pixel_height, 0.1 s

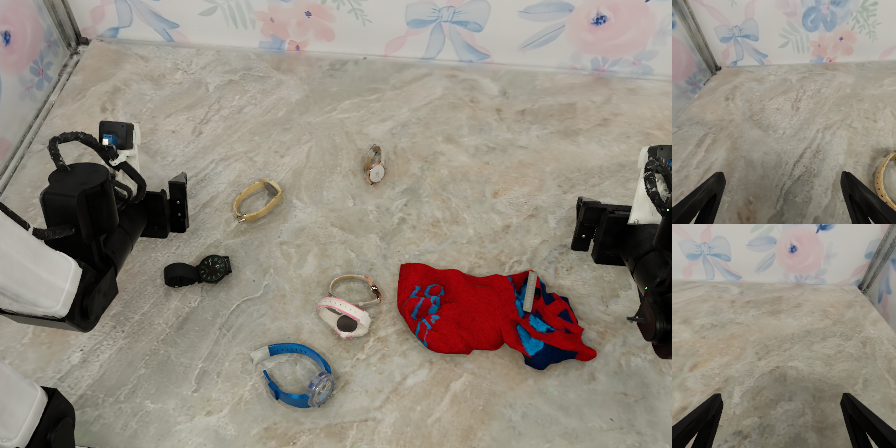R 365 590 468, 13 40 91, 99 -4 -12, 91. L -253 594 521, 4 33 94, 100 5 -6, 91. Camera 674, 0 80 60, 100 0 0

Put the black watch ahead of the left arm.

L149183080495502505495
